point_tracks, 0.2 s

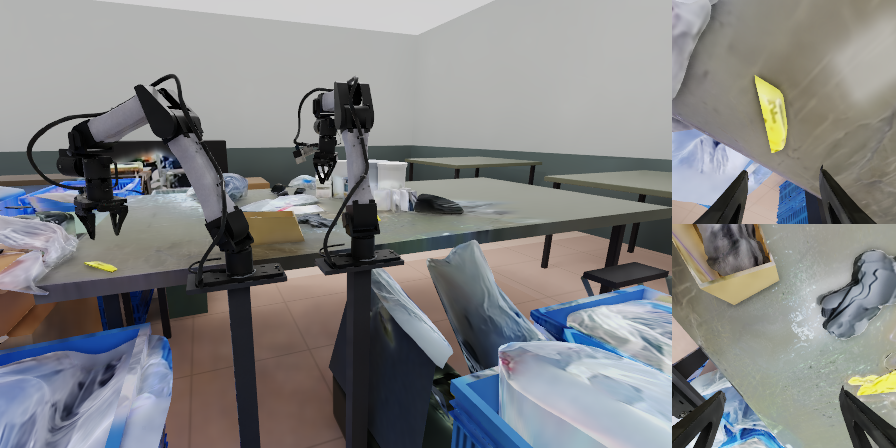R -39 -157 1214, -9 96 27, 12 -26 96, 90. L -607 22 926, -4 97 23, 52 -18 84, 54. Camera 344, 0 -97 -25
0: (327.5, 142.8, 1.182)
1: (322.1, 180.6, 1.162)
2: (327.0, 176.4, 1.267)
10: (99.2, 187.0, 0.898)
11: (119.2, 229.8, 0.957)
12: (89.2, 235.5, 0.895)

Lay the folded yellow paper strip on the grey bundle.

0: (327.4, 142.8, 1.182)
1: (322.0, 180.6, 1.161)
2: (326.9, 176.4, 1.268)
10: (94.2, 189.3, 0.896)
11: (114.6, 231.7, 0.957)
12: (86.2, 238.2, 0.894)
